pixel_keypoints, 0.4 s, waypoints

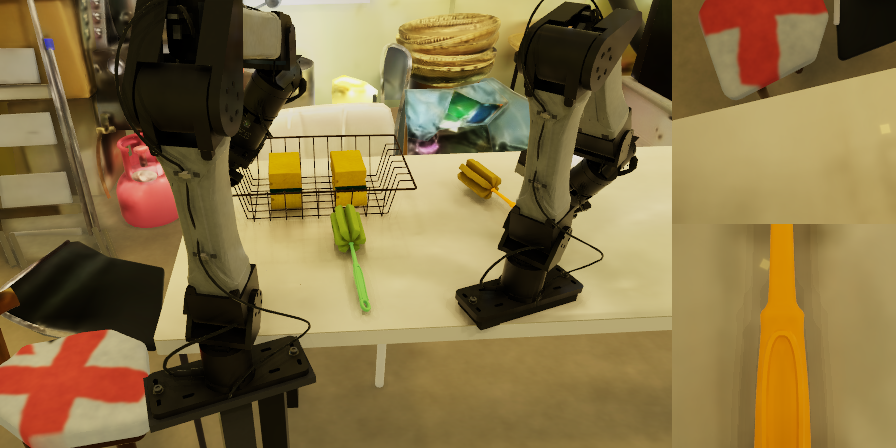R 378 -4 1025, -26 46 85, 88 -25 40, 18. L -186 -67 827, -53 68 50, 14 -51 85, 77. Camera 557, 0 -85 -53

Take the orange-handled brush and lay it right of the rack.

R736452500692501503700498496 L415344500390415502368457497
